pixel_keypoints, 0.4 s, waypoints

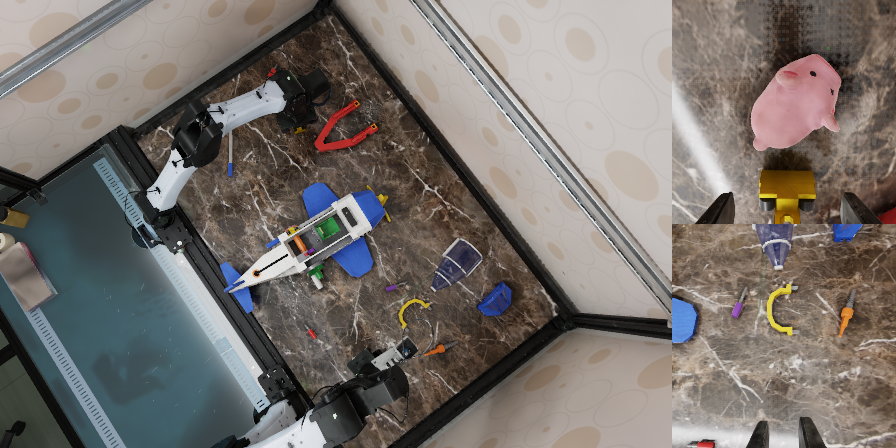R 110 292 1057, 39 -21 89, 65 75 -11, 17. L -109 -287 1368, 0 14 99, 94 -33 5, 58. Camera 1346, 0 -15 -99

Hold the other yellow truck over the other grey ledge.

R531739500545689500554705500 L460333516474349514451361515
